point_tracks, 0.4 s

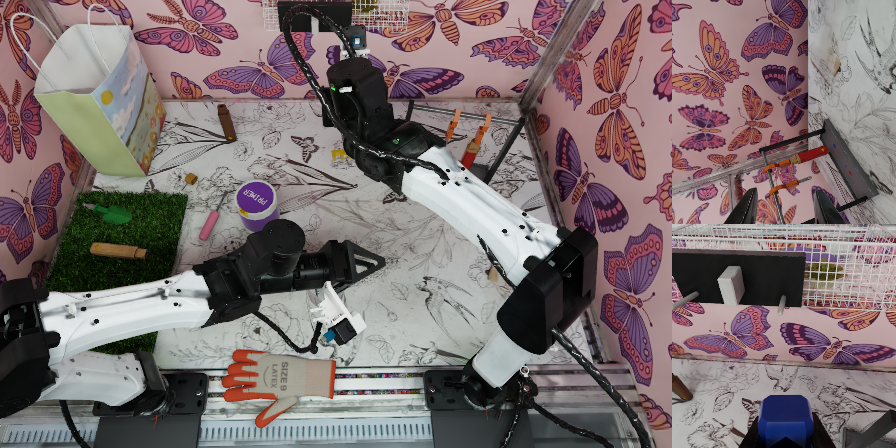R 21 -242 702, -9 -69 72, 100 -8 5, 26. L 61 67 674, 93 -4 38, -34 37 87, 34. Camera 849, 2 -48 -88
0: (357.4, 117.2, 0.615)
1: (335.0, 82.7, 0.700)
2: (361.8, 80.9, 0.703)
10: (303.0, 271.5, 0.629)
11: (366.5, 269.7, 0.698)
12: (380.3, 260.2, 0.651)

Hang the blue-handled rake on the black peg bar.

0: (345.9, 99.8, 0.622)
1: (336.6, 56.8, 0.695)
2: (348.5, 56.8, 0.696)
10: (303.0, 271.4, 0.629)
11: (366.4, 269.7, 0.698)
12: (380.4, 260.1, 0.651)
